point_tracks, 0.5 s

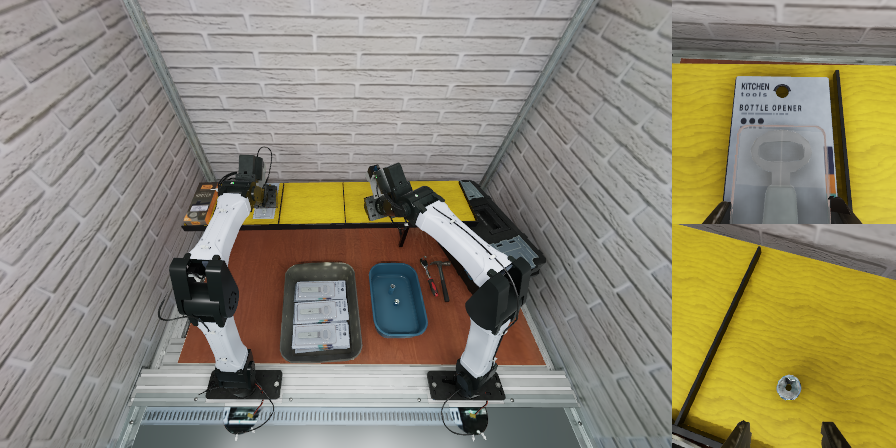R 114 -57 842, -24 -6 97, 94 -27 21, 42. L -232 -84 890, -3 -4 100, 100 -2 3, 49. Camera 886, 1 -63 -78
0: (389.0, 205.4, 0.726)
1: (363.4, 208.3, 0.836)
2: (381.6, 203.3, 0.849)
10: (255.5, 196.1, 0.770)
11: (275.9, 198.4, 0.891)
12: (254.8, 198.6, 0.889)

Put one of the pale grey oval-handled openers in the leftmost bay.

0: (389.0, 205.4, 0.726)
1: (363.4, 208.3, 0.835)
2: (381.6, 203.2, 0.849)
10: (255.6, 196.8, 0.772)
11: (275.5, 199.3, 0.893)
12: (255.4, 199.5, 0.891)
